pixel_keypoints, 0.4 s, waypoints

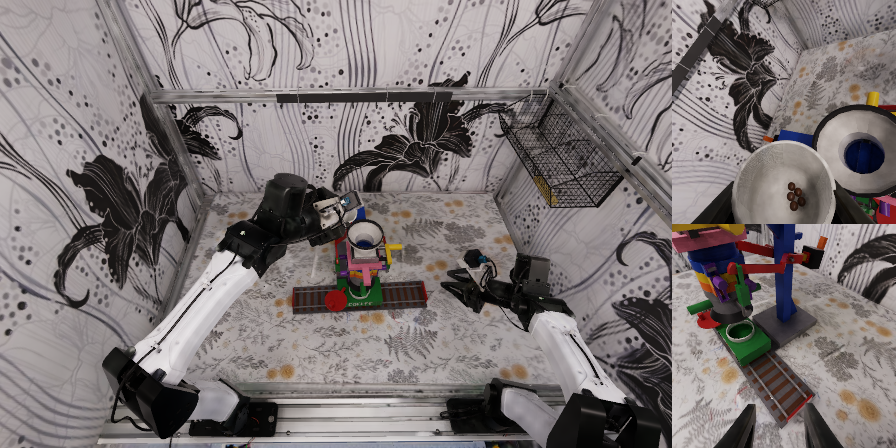R 287 141 804, -72 -14 68, 60 -61 51, 36. L 9 -28 699, 63 -22 75, 38 93 -5, 59. Camera 897, -1 -64 -77

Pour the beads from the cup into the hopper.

R663603500609593502616574498 L483506489509499521505474506
